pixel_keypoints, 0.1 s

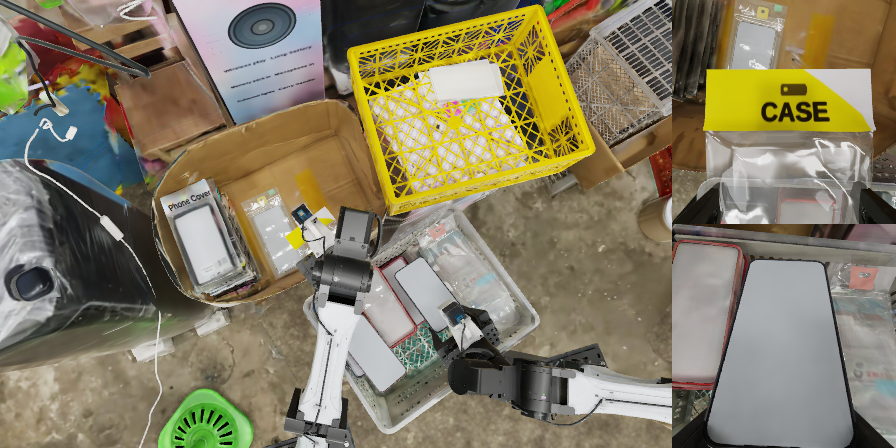R 227 196 956, -35 -40 85, 82 -56 7, 76. L -14 54 934, -18 -10 98, 79 -61 9, 83. Camera 1857, 0 -19 -98

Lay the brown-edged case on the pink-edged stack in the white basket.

R646700511594662511627626511 L504558500511519500474563501
